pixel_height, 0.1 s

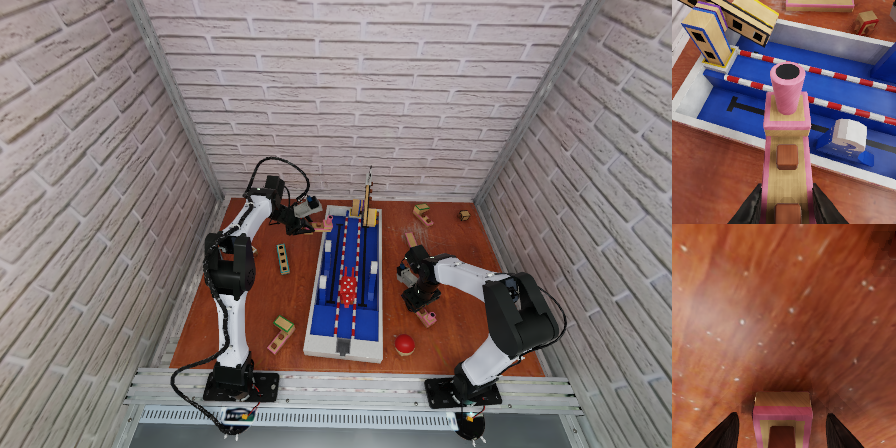R 276 873 362, 0 100 -2, 87 0 49, 55. L -82 746 592, 70 70 14, 20 0 -98, 31. Camera 890, 1 78 63, 100 -1 0

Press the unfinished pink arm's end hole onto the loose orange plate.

R416304017500500500497 L311227144500500500469
